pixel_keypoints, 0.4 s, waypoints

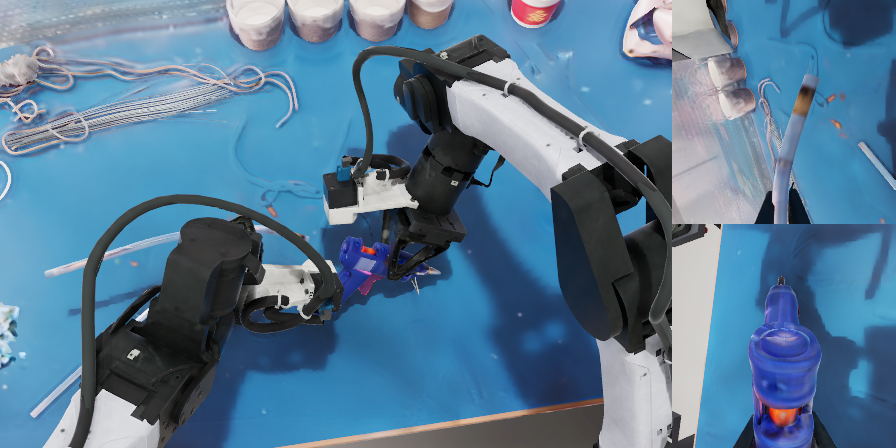R 62 42 873, -39 77 51, -22 -61 76, 25. L -96 6 812, 14 -50 86, -16 84 52, 7. Camera 904, -2 -36 -93

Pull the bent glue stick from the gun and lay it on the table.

R605428500558566511553548489 L309470570358466570357440584
